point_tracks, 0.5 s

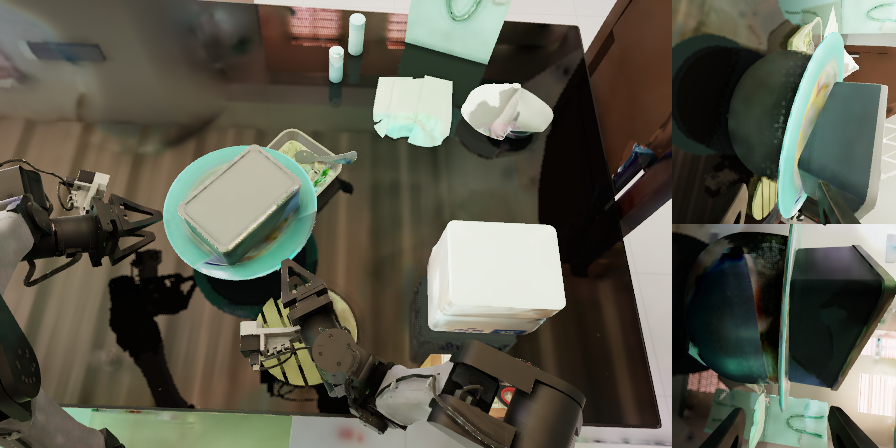R -70 82 834, -45 -74 49, -7 -52 -85, 60. L -300 4 861, 77 -11 62, 45 -60 -67, 51. Camera 903, 2 -44 -90
0: (325.1, 341.8, 0.775)
1: (294.5, 287.1, 0.868)
2: (287.4, 264.7, 0.800)
10: (69.3, 235.5, 0.786)
11: (154.9, 212.7, 0.838)
12: (145.4, 238.9, 0.885)

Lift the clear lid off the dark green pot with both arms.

0: (318.0, 331.6, 0.788)
1: (286.3, 278.3, 0.878)
2: (280.1, 256.0, 0.809)
10: (86.8, 234.9, 0.801)
11: (169.9, 212.8, 0.853)
12: (159.6, 238.2, 0.900)
